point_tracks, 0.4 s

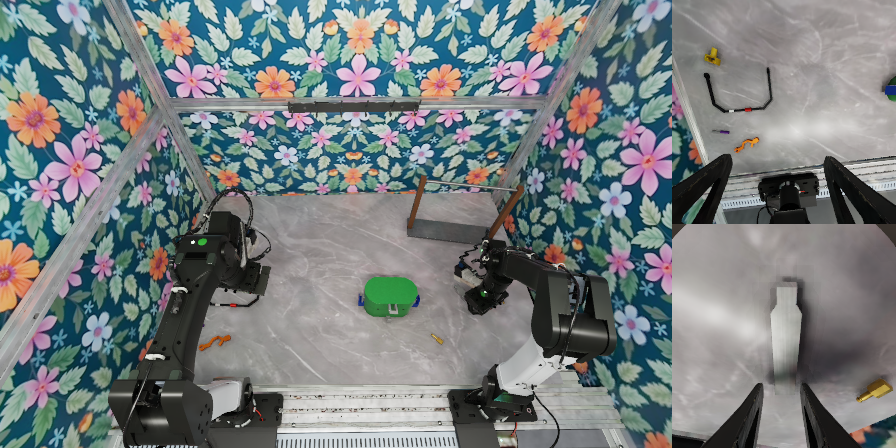R 424 252 910, 2 66 76, 87 -38 31, 39. L -224 148 759, 5 41 91, 99 12 -11, 92. Camera 888, -1 -63 -78
0: (491.7, 287.8, 0.819)
1: (469.8, 312.2, 0.901)
2: (484.1, 303.1, 0.919)
10: (229.2, 269.9, 0.650)
11: (268.4, 286.0, 0.753)
12: (225.7, 279.8, 0.765)

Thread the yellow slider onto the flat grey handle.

0: (491.2, 287.4, 0.825)
1: (469.1, 310.8, 0.908)
2: (483.2, 301.9, 0.926)
10: (229.2, 270.0, 0.650)
11: (268.5, 286.1, 0.753)
12: (225.6, 279.8, 0.765)
